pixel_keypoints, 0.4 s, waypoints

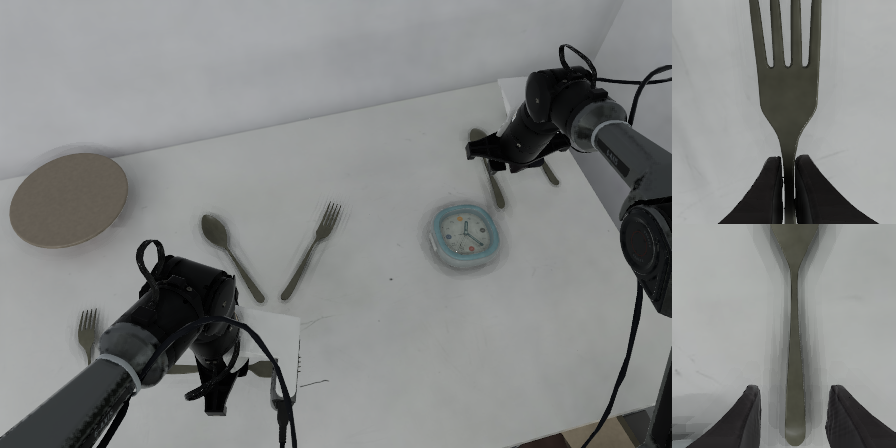R 256 -89 880, -2 29 96, 99 -9 5, 27. L -129 175 706, 1 51 86, -1 86 -51, 5. Camera 770, 0 -53 -85

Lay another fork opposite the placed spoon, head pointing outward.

R692363502652417502679414501 L429673494436732498445711492
